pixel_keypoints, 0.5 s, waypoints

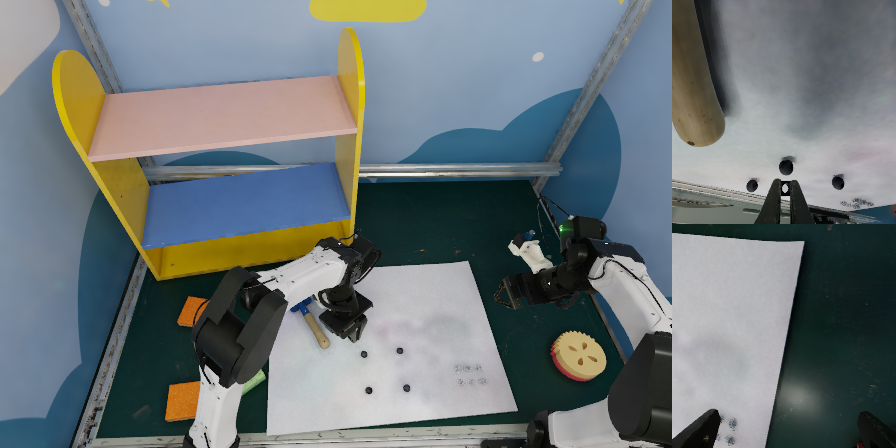R 394 155 863, -27 39 88, 94 -10 33, 92. L 39 246 869, 22 79 57, 75 -51 42, 7. Camera 875, 2 -64 -77

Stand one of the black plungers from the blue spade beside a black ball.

R722585500658612499700600501 L508618508524673500517681503
